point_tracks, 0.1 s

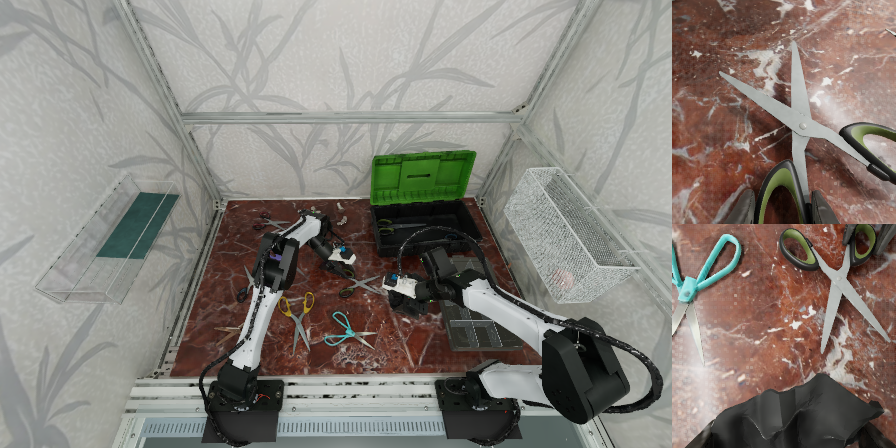R 186 224 827, -53 37 76, 25 -79 56, 73. L 42 171 962, 70 70 15, -55 66 -51, 30. Camera 879, -1 -63 -77
0: (429.5, 291.1, 0.735)
1: (396.0, 313.7, 0.801)
2: (399.9, 284.6, 0.853)
10: (323.8, 249.3, 0.944)
11: (344.2, 278.3, 0.949)
12: (351.8, 267.6, 0.974)

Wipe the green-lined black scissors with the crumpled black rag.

0: (423.0, 291.3, 0.740)
1: (403.3, 311.4, 0.826)
2: (402.6, 293.8, 0.854)
10: (323.7, 251.1, 0.957)
11: (345.9, 276.7, 0.968)
12: (348.9, 272.5, 0.979)
